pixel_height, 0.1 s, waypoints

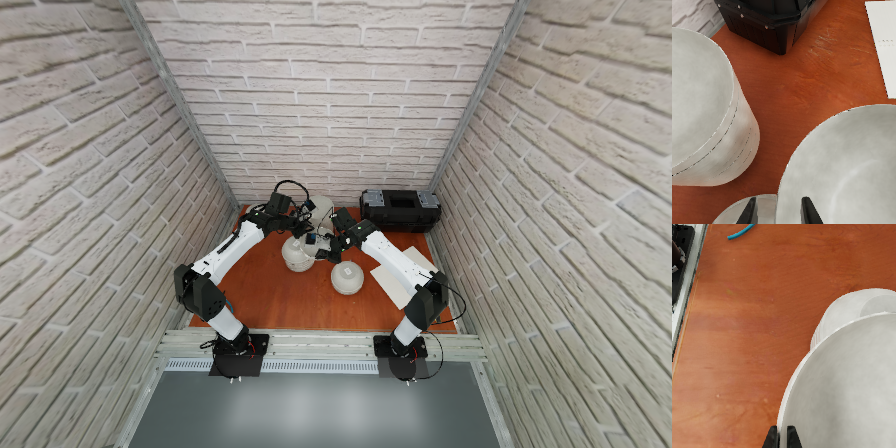R -60 636 367, -70 72 -2, -6 -3 100, 5. L -100 622 503, 62 67 42, 54 3 -84, 22. Camera 877, 1 77 64, 100 -1 0

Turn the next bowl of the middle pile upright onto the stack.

R318257241500500500495 L312229231497499501499
